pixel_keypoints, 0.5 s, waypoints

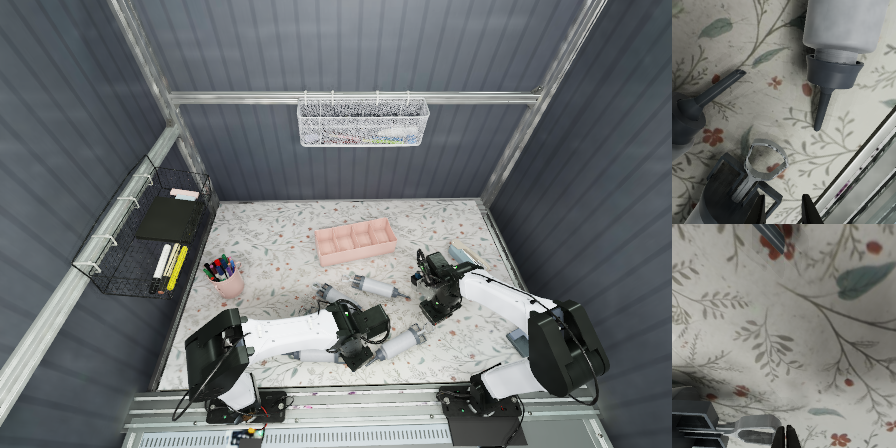R 290 281 874, -2 64 77, 87 -36 33, 2. L 50 352 786, 16 59 79, 56 60 -57, 20. Camera 900, 0 -64 -77

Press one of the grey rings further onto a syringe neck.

R607620519595648518597645514 L525683488537707492526683498
